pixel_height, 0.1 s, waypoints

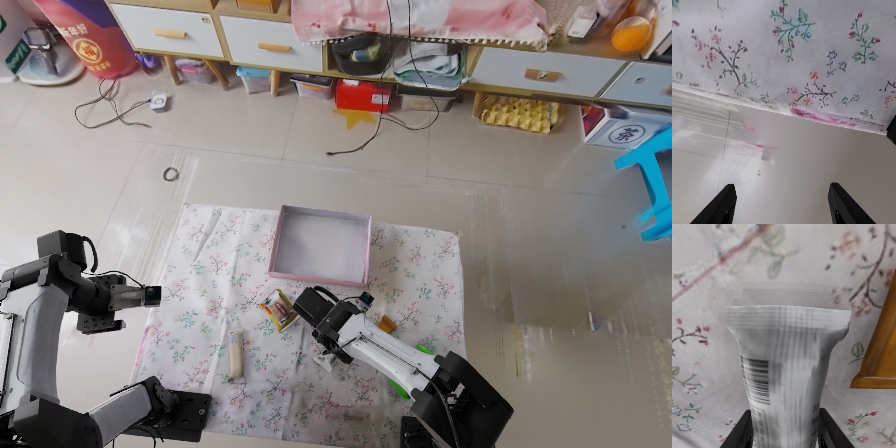R 21 900 103, 1 100 -1, 79 -1 -61, 42. L -445 796 154, -1 100 0, 15 0 -99, 62. Camera 920, 1 91 41, 100 -2 0

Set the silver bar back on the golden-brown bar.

R350339048500501500498 L122311124499501500501
